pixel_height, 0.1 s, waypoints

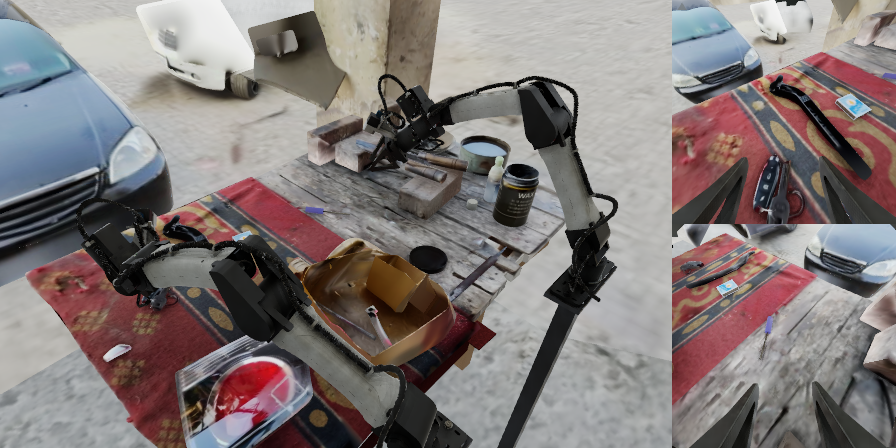R 106 618 1104, -76 65 4, 7 3 100, 54. L -385 655 748, -12 48 87, 99 2 12, 72. Camera 758, 0 60 80, 100 0 0

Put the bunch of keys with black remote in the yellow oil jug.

R358166127505510503499 L163270068497506491501
